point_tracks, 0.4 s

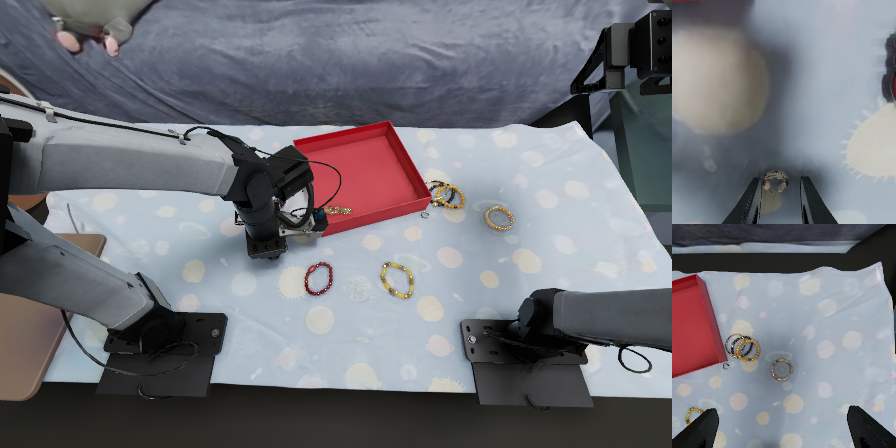R 365 -180 376, 0 2 100, 100 0 0, 92. L -129 51 587, -2 52 86, 23 84 -50, 30. Camera 548, 0 -50 -87
0: (746.8, 18.1, 0.256)
1: (572.6, 85.6, 0.376)
2: (658.5, 86.0, 0.376)
10: (260.2, 217.8, 0.484)
11: (274.1, 260.2, 0.575)
12: (271.1, 238.8, 0.599)

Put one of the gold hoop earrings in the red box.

0: (747.0, 18.0, 0.256)
1: (572.6, 85.5, 0.376)
2: (658.5, 85.8, 0.376)
10: (261.5, 211.4, 0.478)
11: (274.4, 248.7, 0.575)
12: (273.2, 240.1, 0.585)
